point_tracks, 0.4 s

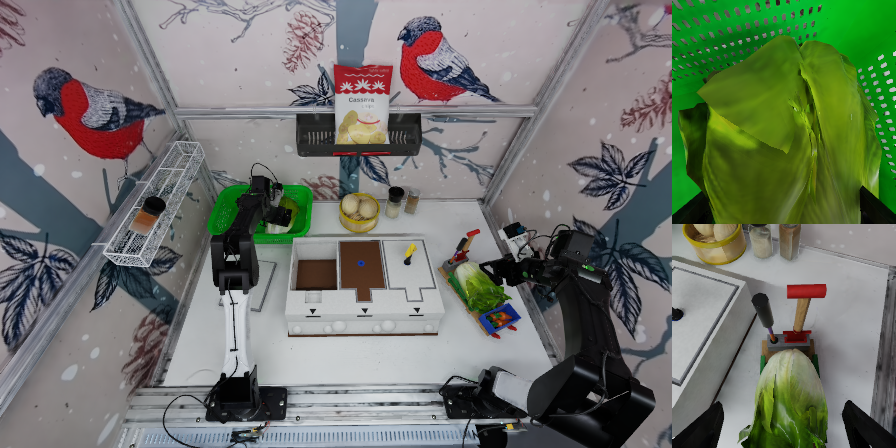R 445 107 777, -26 -5 97, 94 -26 24, 85. L -225 -25 1083, 14 16 98, 97 20 -17, 90. Camera 878, 0 -65 -76
0: (537.8, 271.5, 0.661)
1: (481.2, 268.2, 0.765)
2: (511.5, 256.9, 0.790)
10: (266.0, 211.2, 0.966)
11: (291.2, 220.4, 1.074)
12: (264.7, 214.9, 1.092)

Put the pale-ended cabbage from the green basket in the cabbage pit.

0: (537.7, 271.5, 0.661)
1: (481.2, 268.2, 0.765)
2: (511.5, 256.9, 0.789)
10: (266.7, 212.8, 0.973)
11: (291.6, 222.8, 1.080)
12: (265.2, 217.0, 1.099)
